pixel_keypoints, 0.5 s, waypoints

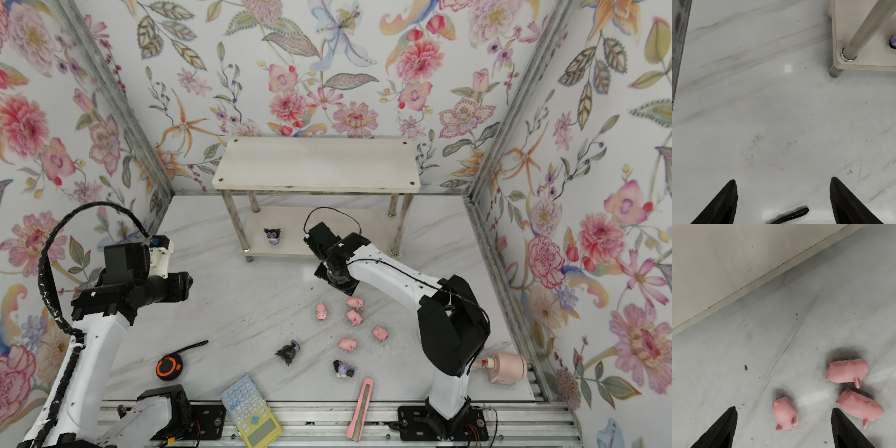R 4 150 875, -4 35 94, 87 48 -14, 66. L -392 142 787, 0 3 100, 100 -1 0, 66. Camera 876, 0 -64 -77

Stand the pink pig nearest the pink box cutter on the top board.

R545586494519606477546642449 L312599500359586500322587500
